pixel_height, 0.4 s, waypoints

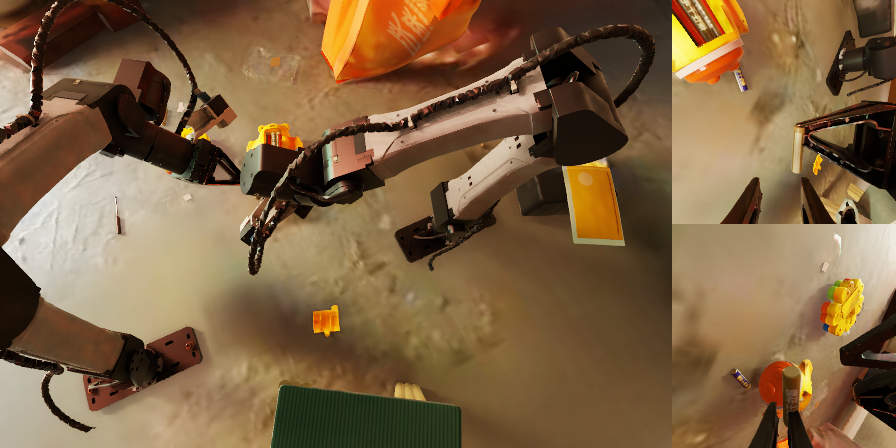R -119 584 277, -52 77 37, -66 -64 39, 10. L -178 564 279, 71 70 -7, 63 -68 -37, 30. Camera 701, -1 94 33, 100 1 0

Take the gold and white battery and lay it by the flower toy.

R268176135502505509490 L238179151503503494500
